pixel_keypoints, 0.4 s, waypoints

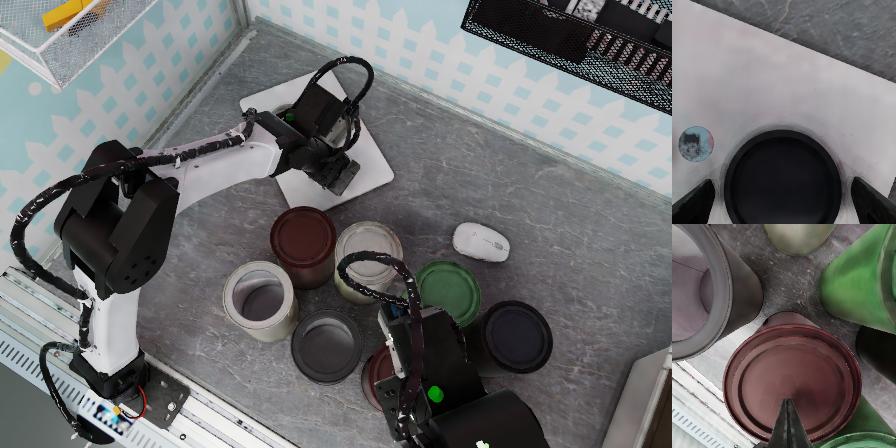R 94 211 569, -8 18 98, 94 -31 14, 0. L -13 -119 830, 29 -2 96, 77 60 -22, 99. Camera 762, 2 -37 -93

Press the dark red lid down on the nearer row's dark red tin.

R602765481566734485580727485 L471395500515433502472385499
